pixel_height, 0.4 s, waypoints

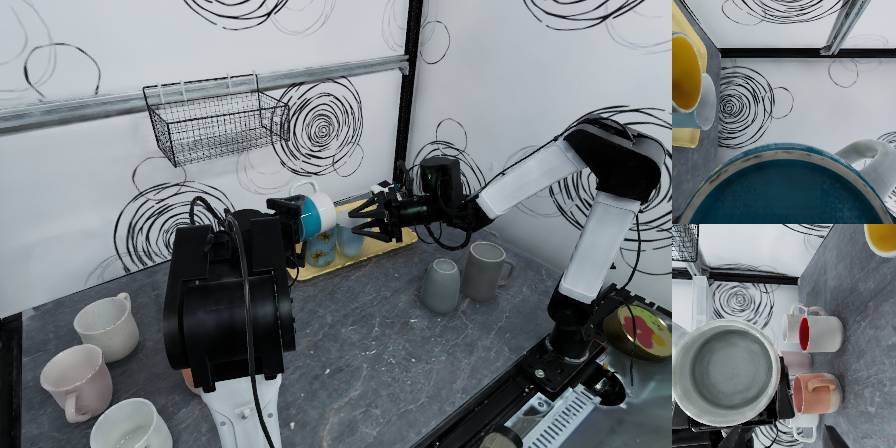R 42 416 665, -98 18 -2, 17 98 9, 41. L -69 390 631, 39 -1 92, 0 -100 -1, 86. Camera 615, 0 54 84, 100 0 0

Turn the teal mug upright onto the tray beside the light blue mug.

R335217203500506504499 L301219224500500500459
